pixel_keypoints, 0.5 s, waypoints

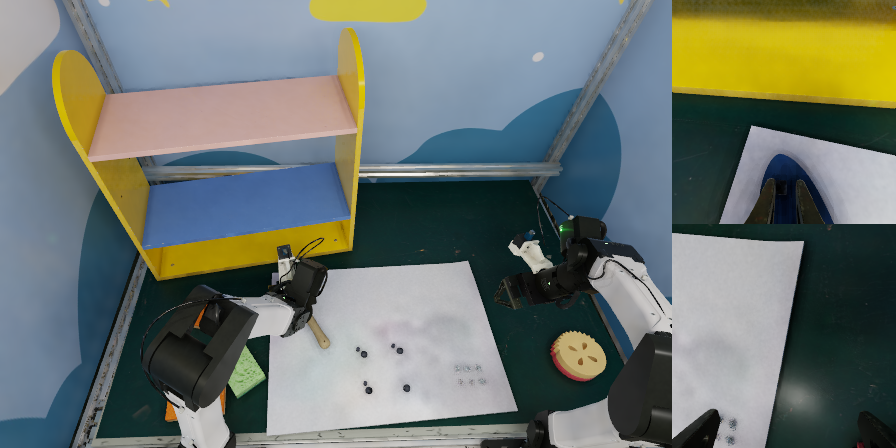R 394 155 863, -27 39 88, 94 -10 33, 92. L -115 147 972, -21 -15 97, 96 -19 18, 15. Camera 875, 2 -64 -77

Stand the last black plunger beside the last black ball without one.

R722585500658613498701600501 L458616504458590503446594504
